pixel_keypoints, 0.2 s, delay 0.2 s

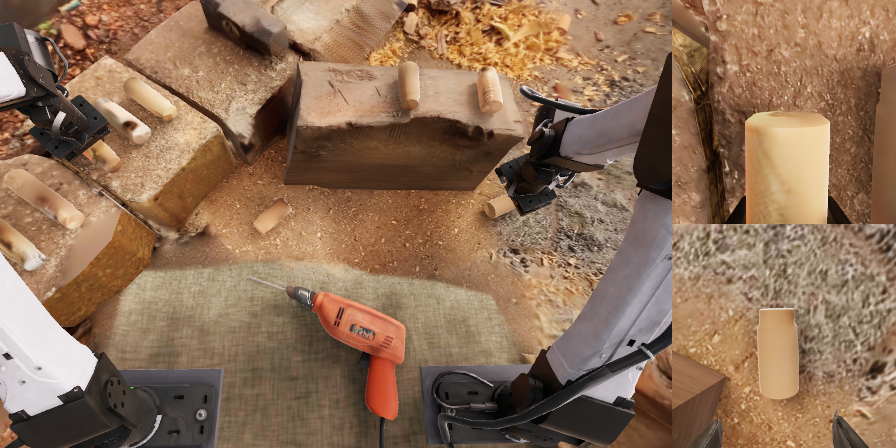R 380 -63 756, 20 22 96, 36 89 -28, 62. L -467 -150 674, -26 13 96, 65 -71 27, 41. Camera 768, 2 -36 -93

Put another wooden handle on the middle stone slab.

R695429500668433500686483499 L216332482253359480234382485
